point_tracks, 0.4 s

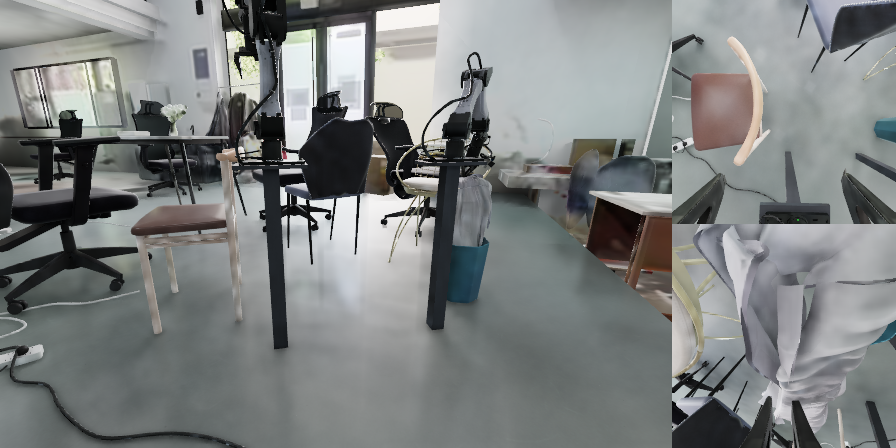R 616 -237 1505, -14 85 50, 0 51 -86, 14. L -297 -546 1156, -9 73 68, 98 -6 20, 92. Camera 745, 0 -96 -27
0: (473.5, 150.5, 1.444)
1: (463.2, 173.4, 1.519)
2: (465.6, 176.0, 1.490)
10: (252.5, 39.3, 1.075)
11: (270.9, 76.5, 1.167)
12: (239.7, 75.5, 1.145)

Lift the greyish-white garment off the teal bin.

0: (475.0, 143.5, 1.428)
1: (464.8, 167.6, 1.496)
2: (466.3, 169.1, 1.479)
10: (252.5, 39.3, 1.074)
11: (270.9, 76.4, 1.167)
12: (239.7, 75.5, 1.145)
